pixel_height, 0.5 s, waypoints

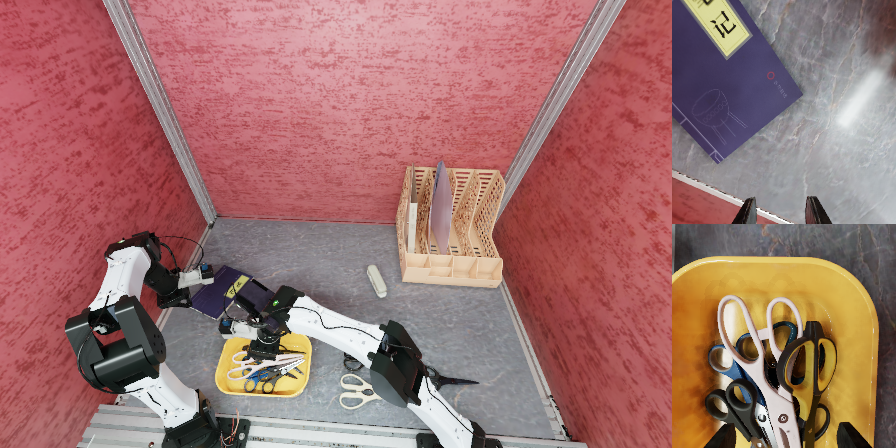R -200 757 281, -40 91 -5, 1 5 100, 55. L -427 733 400, 16 99 6, 45 -1 -89, 29. Camera 862, 0 72 69, 100 0 0

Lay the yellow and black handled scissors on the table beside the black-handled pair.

R259347105498500501501 L187300129500501499501
